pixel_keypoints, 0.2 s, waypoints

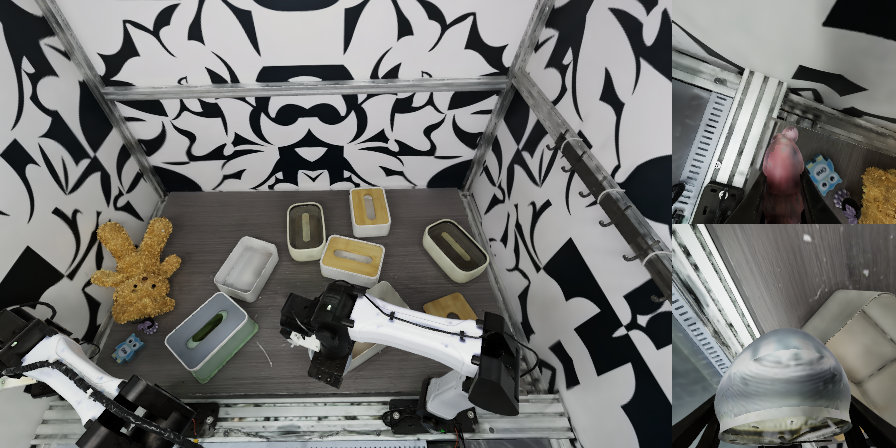R -1 291 710, 1 63 78, 34 -73 59, 89. L -587 331 698, -45 61 66, -32 -79 51, 25. Camera 888, -1 -63 -77

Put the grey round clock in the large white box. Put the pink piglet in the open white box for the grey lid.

R525627558507682569535636538 L239665535257670550248692558
